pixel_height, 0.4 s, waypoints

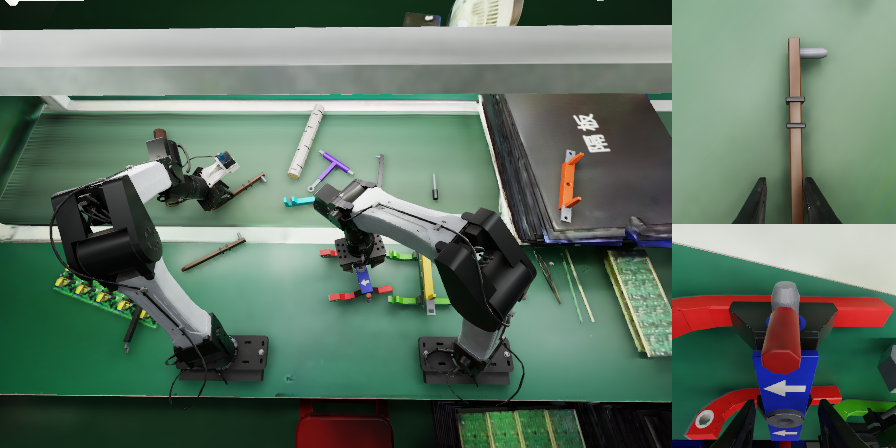R 50 717 188, 9 97 -23, 98 -4 22, 47. L -313 751 408, 40 85 35, 63 3 -78, 28. Camera 773, -1 92 38, 100 2 0

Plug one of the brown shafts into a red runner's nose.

R361267049499500499499 L230195015498500500501
